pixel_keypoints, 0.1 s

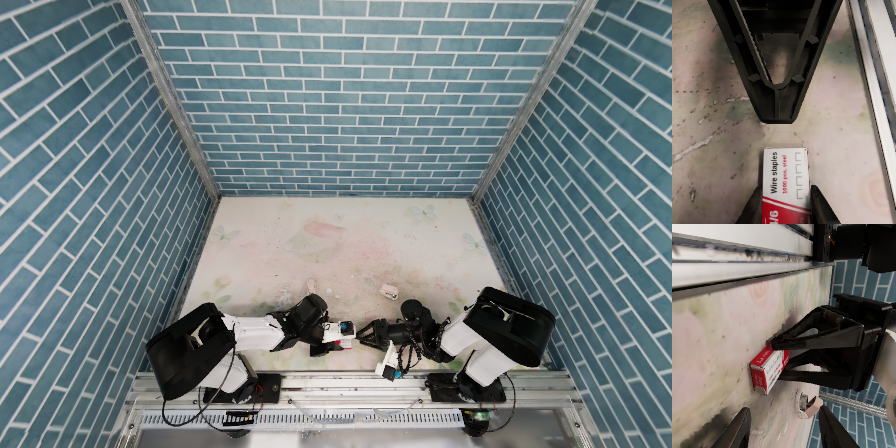R 74 337 814, -92 24 30, -38 -60 -71, 46. L 10 356 831, 68 47 56, 0 77 -64, 31. Camera 884, 1 -63 -77

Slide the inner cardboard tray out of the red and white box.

R565664499528675495522667502 L474662500503688504503665497
